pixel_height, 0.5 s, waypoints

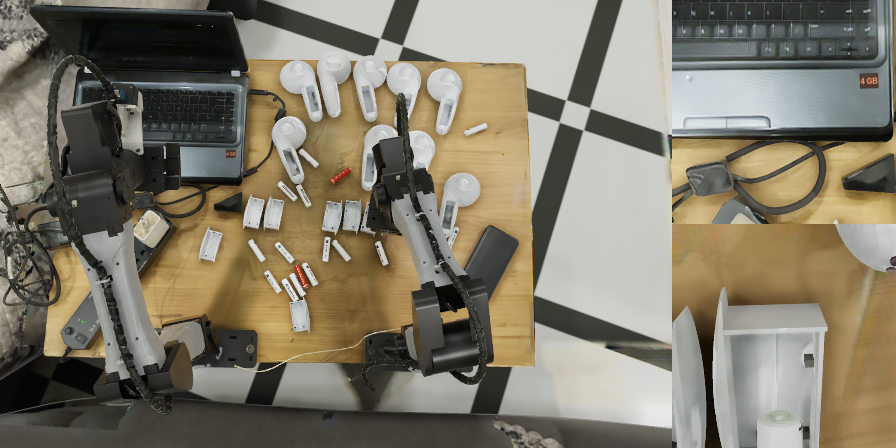R 103 1213 247, 0 100 -2, 99 0 -16, 11. L -292 957 299, -1 88 48, 100 2 -3, 93. Camera 1263, 0 98 20, 100 0 0

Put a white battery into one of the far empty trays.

R393223050501500500494 L143156306
